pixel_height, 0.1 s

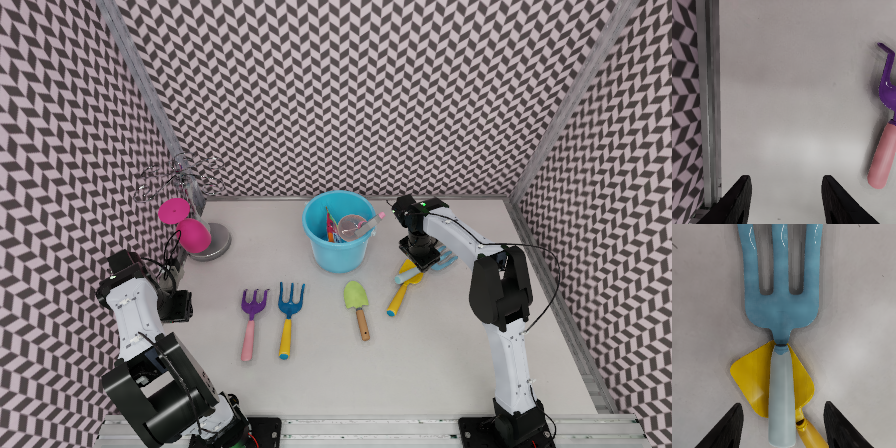R 237 820 532, 18 98 8, 51 -2 -86, 58. L -395 755 346, -2 97 25, 100 0 9, 51. Camera 884, -1 77 64, 100 1 0

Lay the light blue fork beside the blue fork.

R418266041501500500501 L179313129500500500501
